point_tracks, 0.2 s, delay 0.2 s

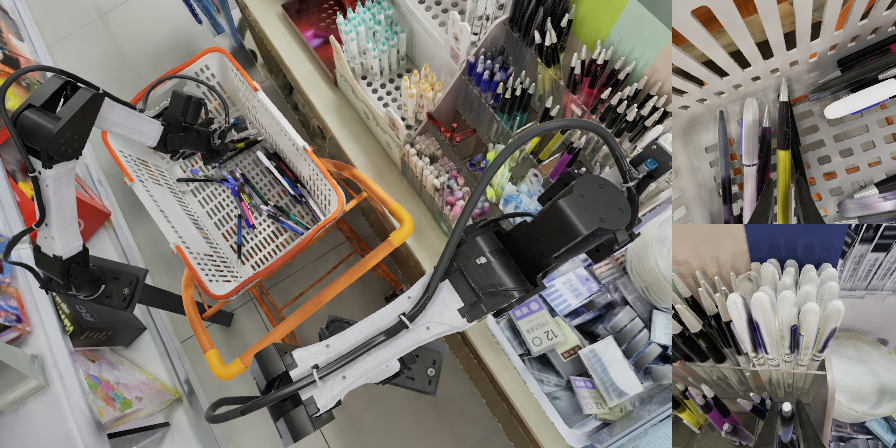R 348 -43 573, 81 -41 43, 56 76 -32, 10. L -262 -200 1199, 51 -3 86, 31 94 -15, 13. Camera 907, -14 -29 -95
0: (564.1, 229.1, 0.521)
1: (614.0, 179.3, 0.578)
2: (632.7, 197.6, 0.568)
10: (196.7, 139.5, 1.096)
11: (234.6, 151.2, 1.197)
12: (231.0, 139.3, 1.201)

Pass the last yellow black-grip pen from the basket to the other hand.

0: (549.2, 241.3, 0.556)
1: (598.7, 196.2, 0.613)
2: (610.2, 207.8, 0.607)
10: (199.9, 140.1, 1.104)
11: (237.1, 152.1, 1.205)
12: (233.6, 140.4, 1.210)
